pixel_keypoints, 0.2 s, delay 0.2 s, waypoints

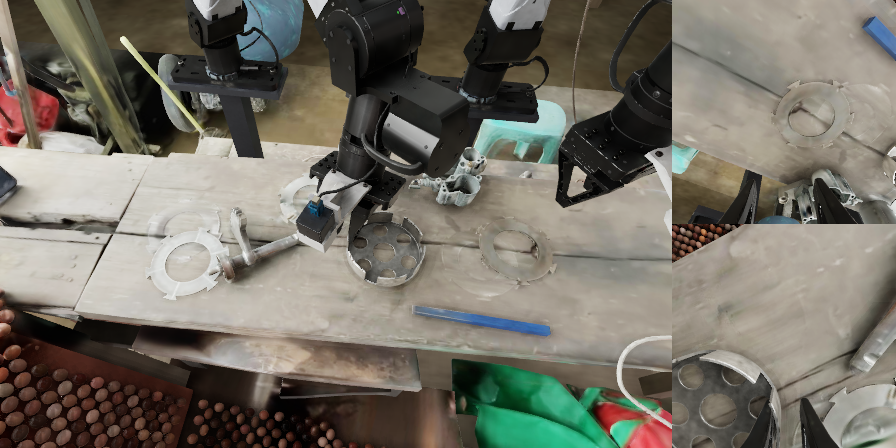R 13 9 479, -16 77 62, -86 -41 29, 21. L 281 -39 410, -1 54 84, -91 35 -23, 42. Camera 430, 0 -55 -84

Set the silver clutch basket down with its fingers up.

R528352428521494443489471444 L778396650699505619733481613
